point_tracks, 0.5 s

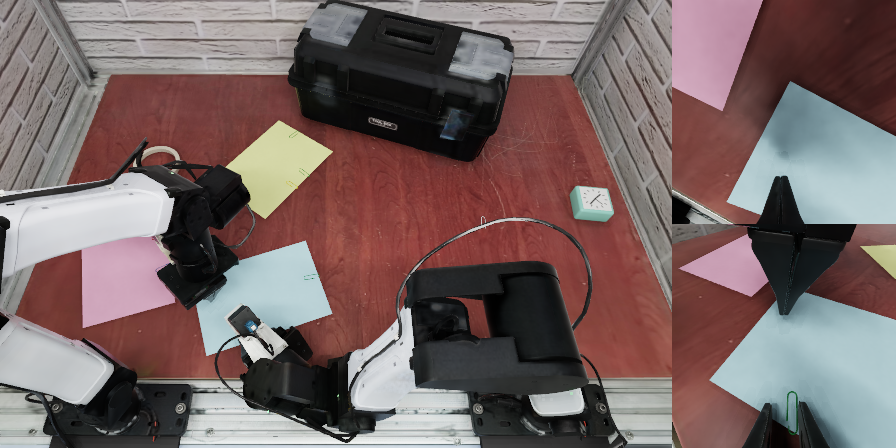R -135 182 704, -64 -26 73, 69 -62 38, 21. L -207 114 723, -6 60 80, 69 -55 46, 0. Camera 707, 0 -53 -85
0: (293.3, 378.6, 0.617)
1: (240.2, 348.9, 0.696)
2: (260.2, 330.2, 0.712)
10: (193.9, 253.8, 0.627)
11: (213.6, 290.5, 0.728)
12: (203.4, 298.2, 0.718)

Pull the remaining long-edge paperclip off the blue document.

0: (298.9, 378.6, 0.627)
1: (251.1, 347.6, 0.712)
2: (263.9, 335.1, 0.722)
10: (194.4, 253.6, 0.627)
11: (214.9, 290.4, 0.728)
12: (204.7, 298.1, 0.718)
